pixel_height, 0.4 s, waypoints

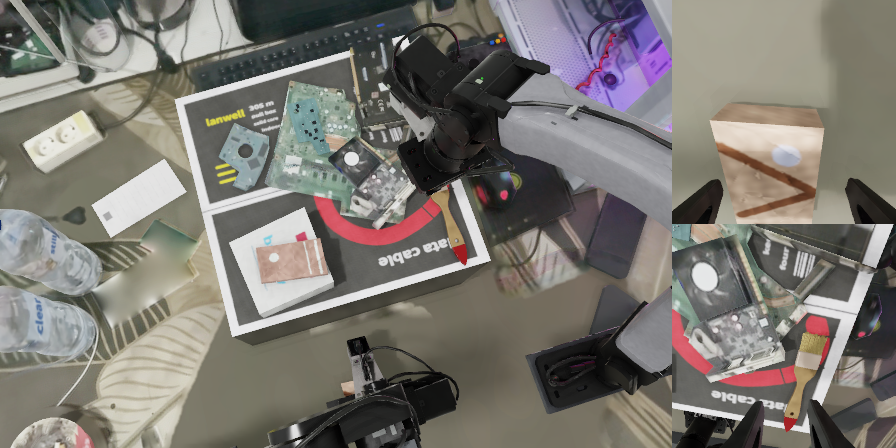R 127 739 273, -7 100 6, 88 3 48, 34. L 58 1010 -44, -3 100 -1, 96 3 26, 91. Camera 1038, 0 97 26, 100 0 0

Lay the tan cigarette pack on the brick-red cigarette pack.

R430172300500500500499 L366412020499499503495
